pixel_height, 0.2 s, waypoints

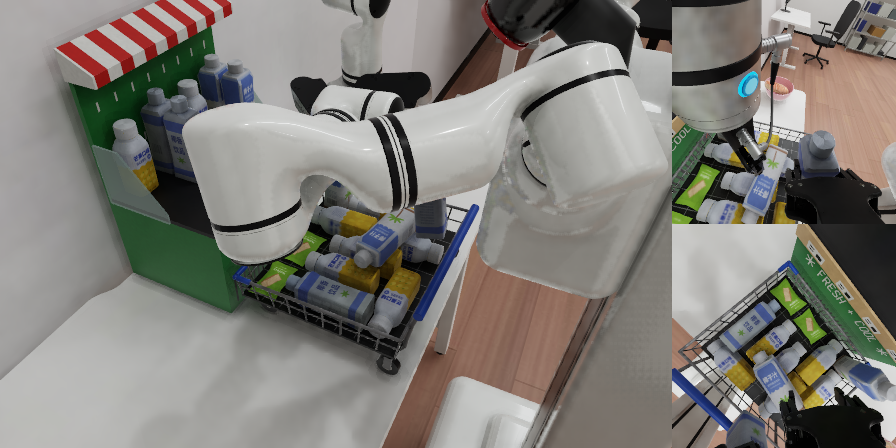R 51 553 759, 6 99 13, -43 -9 90, 61. L 146 517 691, 34 73 60, 93 -19 -30, 46. Camera 783, 0 65 76, 100 0 0

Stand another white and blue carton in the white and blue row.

R367178228501498499501 L413193273495495497456
